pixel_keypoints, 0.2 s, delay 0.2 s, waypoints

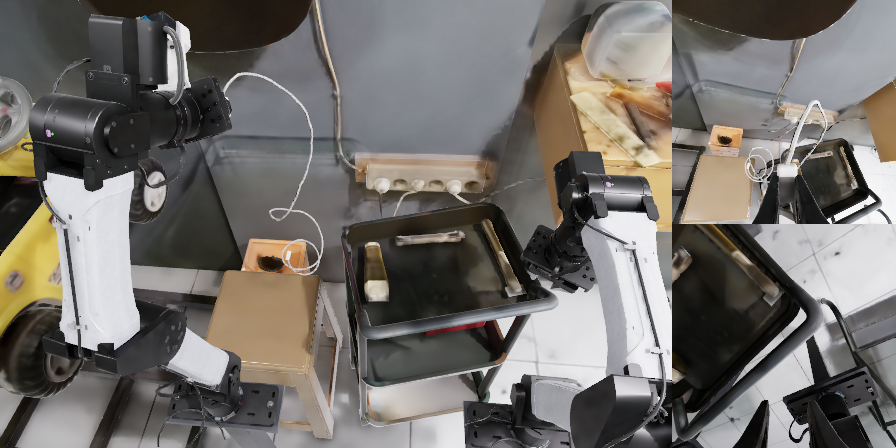R 340 89 767, 8 49 87, 82 46 -33, 30. L -158 -158 647, 28 -30 91, 93 -17 -34, 13. Camera 887, -6 -61 -79

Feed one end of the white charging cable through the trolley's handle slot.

R734532501694572500721592502 L329331479392305477379311472
